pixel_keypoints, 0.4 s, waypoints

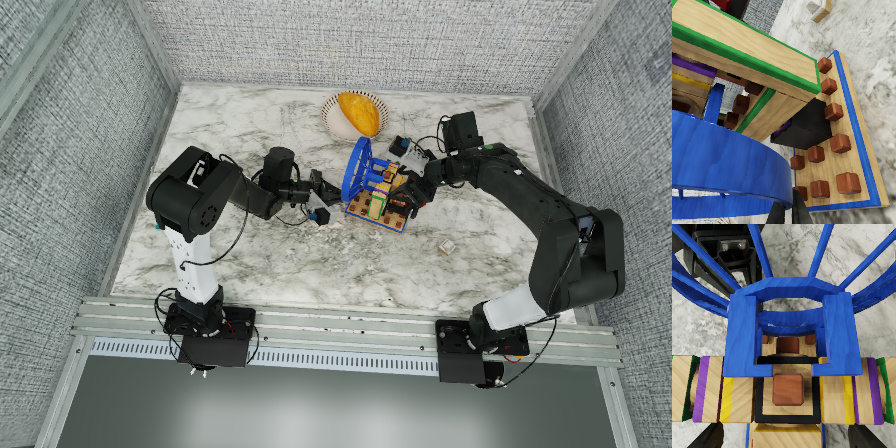R 144 -95 853, -64 10 76, 38 -82 43, 70. L 20 -70 920, 95 6 29, -22 80 55, 4. Camera 865, 0 -46 -89

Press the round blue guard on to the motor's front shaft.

R606423500556464498568415502 L461452501508463498509455503
